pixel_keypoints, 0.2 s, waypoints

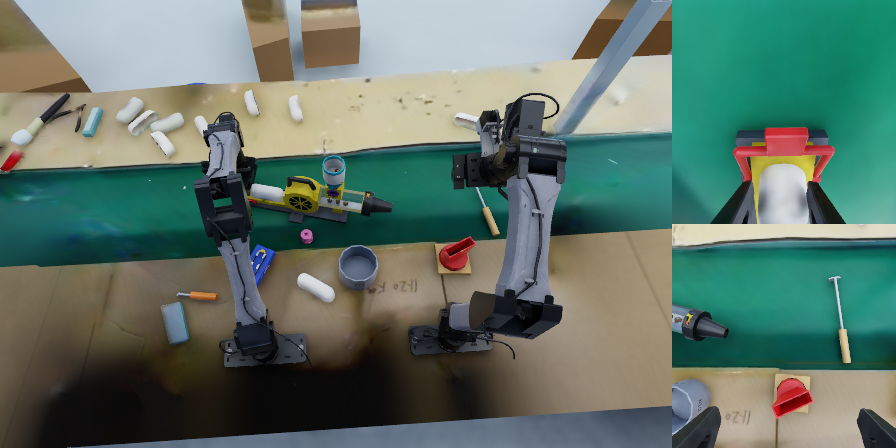R 302 -107 819, -2 -2 100, 100 -5 2, 92. L -264 -110 1144, 5 44 90, 18 -89 43, 36. Camera 982, -2 -48 -88

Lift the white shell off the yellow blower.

L416404466428422474421455468
